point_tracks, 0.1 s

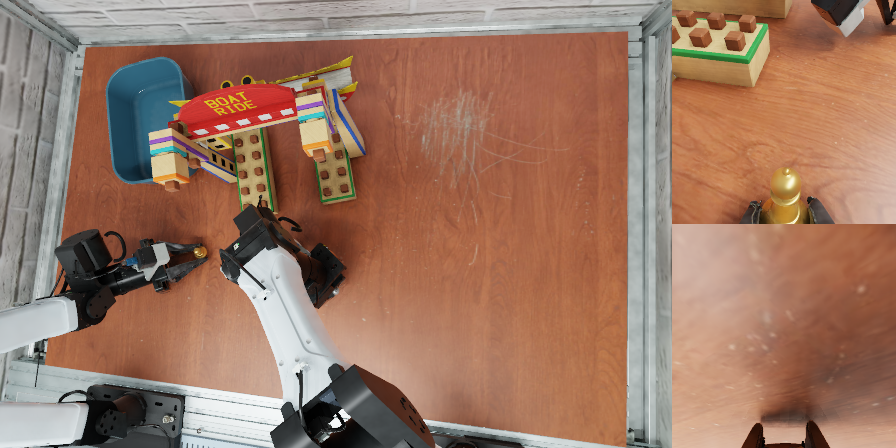R -4 114 682, 41 32 86, 66 -75 -3, 24. L -270 58 734, 90 -32 30, 37 92 -15, 23. Camera 696, -17 -10 -98
0: (301.8, 273.0, 0.579)
1: (325.9, 295.3, 0.683)
2: (341.6, 277.4, 0.681)
10: (133.8, 275.7, 0.699)
11: (202.1, 264.0, 0.731)
12: (195.1, 243.5, 0.737)

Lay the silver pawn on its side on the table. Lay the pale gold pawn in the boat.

0: (302.3, 274.1, 0.583)
1: (330.9, 291.7, 0.685)
2: (338.0, 283.5, 0.685)
10: (134.6, 276.5, 0.701)
11: (200.8, 259.4, 0.735)
12: (197.6, 250.0, 0.738)
